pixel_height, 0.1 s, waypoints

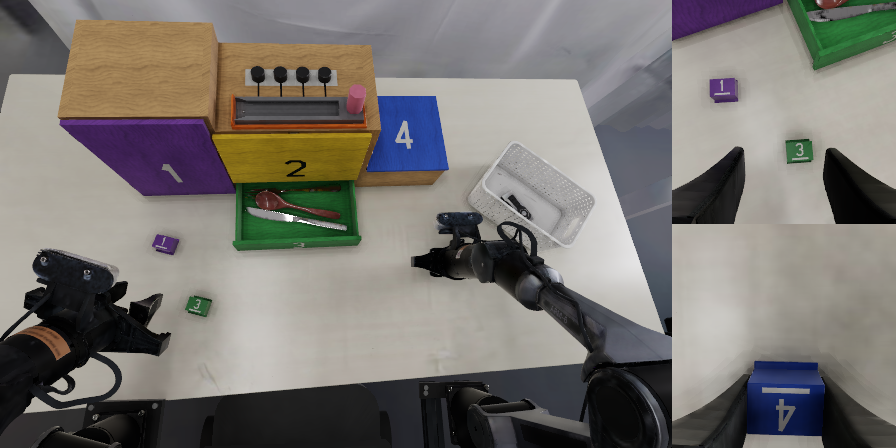R 282 691 137, 0 99 17, 100 0 0, 36. L -226 497 45, 16 87 47, 95 0 -32, 43. Camera 707, 8 95 30, 100 -9 0

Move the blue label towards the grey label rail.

R442262025501498500464 L137296210501501500501
